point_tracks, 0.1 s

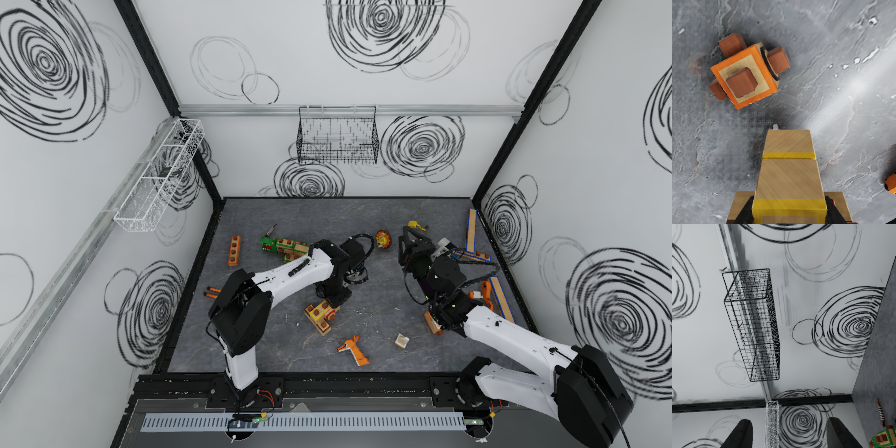R 195 32 774, -27 -74 62, -7 65 75, 42. L -11 234 842, -1 64 77, 64 59 -48, 32. Camera 886, 1 -64 -77
0: (425.2, 271.5, 0.700)
1: (408.3, 228.1, 0.751)
2: (402.5, 241.9, 0.798)
10: (332.5, 282.1, 0.749)
11: (338.1, 307.1, 0.829)
12: (327.2, 294.6, 0.854)

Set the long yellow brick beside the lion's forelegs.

0: (425.2, 271.5, 0.700)
1: (408.3, 228.0, 0.750)
2: (402.4, 242.0, 0.798)
10: (317.6, 276.6, 0.746)
11: (323.3, 300.3, 0.830)
12: (315.4, 291.1, 0.848)
